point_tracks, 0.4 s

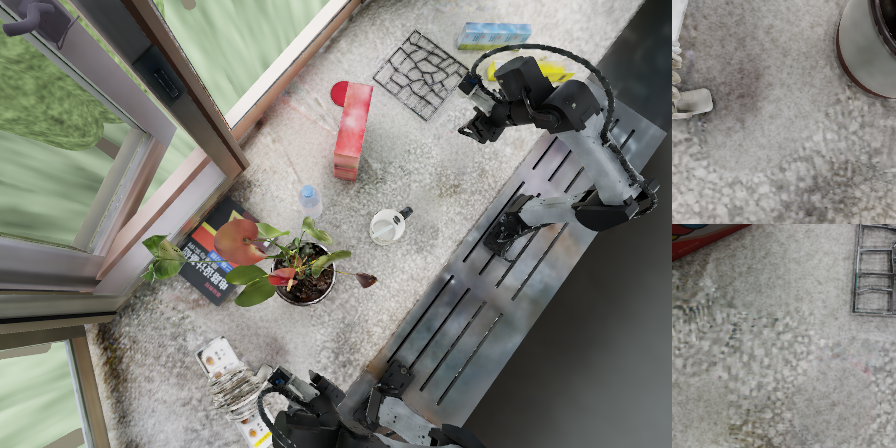R 315 -243 920, -39 -11 91, 59 -79 16, 66. L -64 332 818, -35 -15 93, 66 -74 13, 45. Camera 1168, 0 -19 -98
0: (511.6, 112.5, 0.811)
1: (460.7, 133.9, 0.914)
2: (480.2, 106.4, 0.927)
10: (323.8, 418.9, 0.707)
11: (315.8, 371.3, 0.822)
12: (294.8, 396.3, 0.814)

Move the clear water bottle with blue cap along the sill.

0: (486.1, 126.4, 0.817)
1: (436.2, 145.9, 0.915)
2: (454.2, 117.4, 0.930)
10: (284.3, 401.0, 0.754)
11: (285.7, 359.3, 0.867)
12: (277.6, 365.1, 0.868)
